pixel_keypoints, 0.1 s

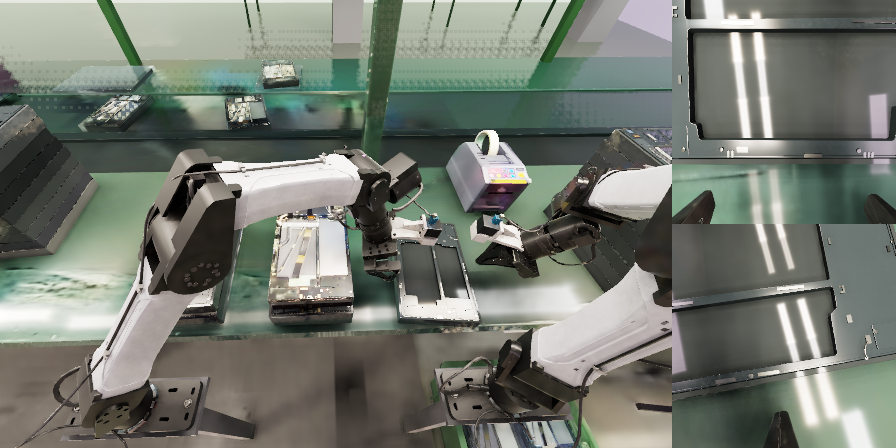R 319 80 598, -54 41 74, 22 -78 59, 0. L 112 74 596, 33 64 69, -7 75 -65, 94. Camera 557, 1 -64 -77

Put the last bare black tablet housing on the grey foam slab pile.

R704528503644564497643552498 L540496498555584501551514504
